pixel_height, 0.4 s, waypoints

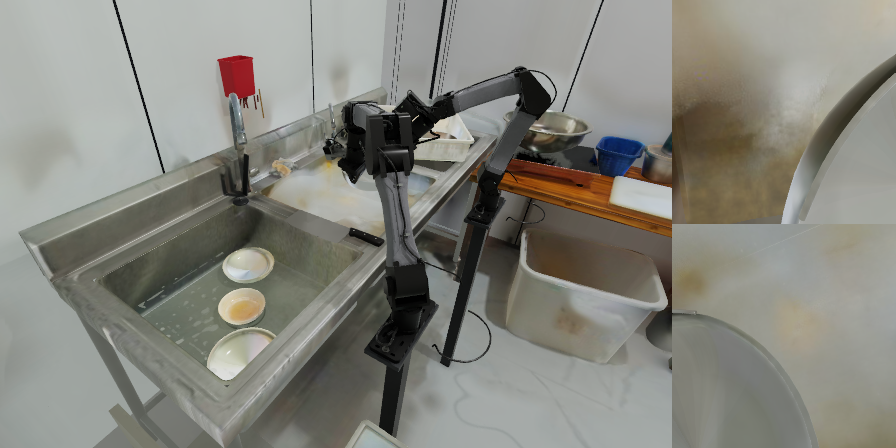R 176 485 1179, -56 74 38, 75 25 62, 61. L 58 515 1046, -2 96 28, 58 -22 79, 4. Camera 707, 0 55 84, 100 0 0

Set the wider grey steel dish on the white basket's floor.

R386163191499498496501 L354180192502500500496
